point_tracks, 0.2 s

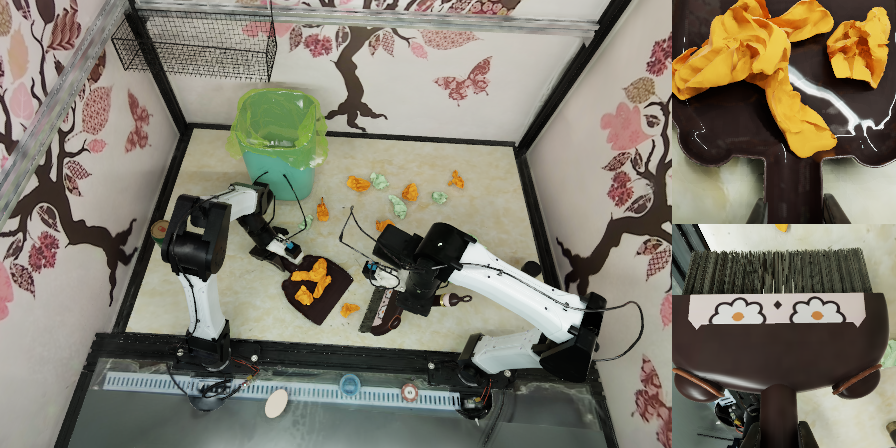R 163 166 816, 0 52 86, 39 -79 48, 21. L -139 106 1042, 44 71 55, -58 69 -43, 29. Camera 983, 2 -51 -86
0: (423.2, 279.3, 0.713)
1: (409.4, 310.1, 0.806)
2: (415.2, 292.9, 0.825)
10: (260.9, 232.3, 0.976)
11: (279.3, 269.6, 1.032)
12: (290.7, 256.3, 1.053)

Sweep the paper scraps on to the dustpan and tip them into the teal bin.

0: (423.2, 279.3, 0.713)
1: (410.9, 305.6, 0.811)
2: (413.7, 297.4, 0.820)
10: (263.0, 233.6, 0.983)
11: (286.2, 265.9, 1.044)
12: (290.6, 260.4, 1.052)
